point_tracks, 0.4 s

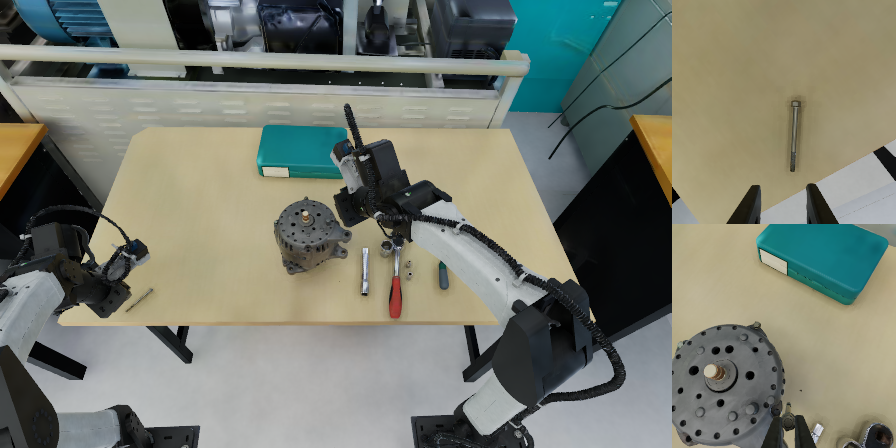R 20 -51 796, -39 -10 92, 85 -42 31, 8. L -449 141 821, 1 24 97, 78 60 -15, 27. Camera 844, 2 -57 -82
0: (373.7, 201.8, 0.686)
1: (339.8, 201.6, 0.792)
2: (351.4, 196.1, 0.801)
10: (85.1, 287.0, 0.704)
11: (129.0, 298.7, 0.817)
12: (113.3, 284.6, 0.824)

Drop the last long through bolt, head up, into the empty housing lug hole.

0: (374.1, 201.8, 0.684)
1: (341.6, 200.5, 0.791)
2: (349.9, 196.6, 0.797)
10: (85.6, 288.4, 0.707)
11: (129.0, 300.9, 0.819)
12: (113.4, 287.0, 0.827)
